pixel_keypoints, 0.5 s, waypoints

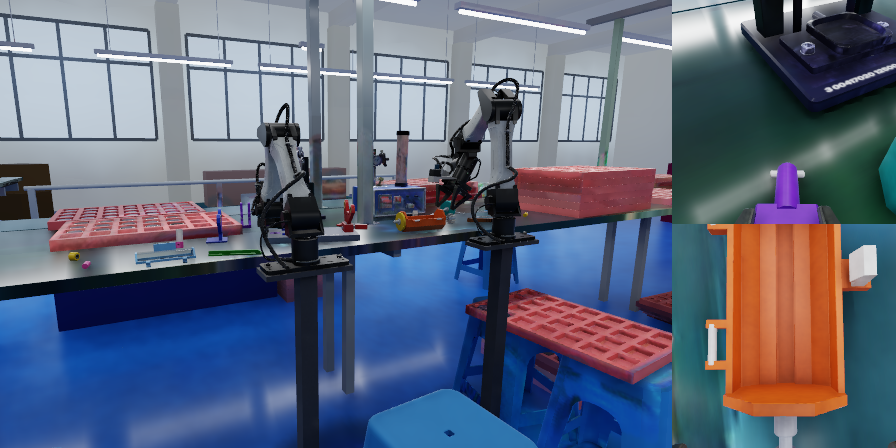R 384 -67 1477, -47 88 -1, -33 -16 93, 87. L -208 -10 1503, 6 14 99, 100 1 -6, 27. Camera 288, 0 -98 -18

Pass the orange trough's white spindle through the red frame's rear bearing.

R625427500619475497599469503 L435489500452497499434497500
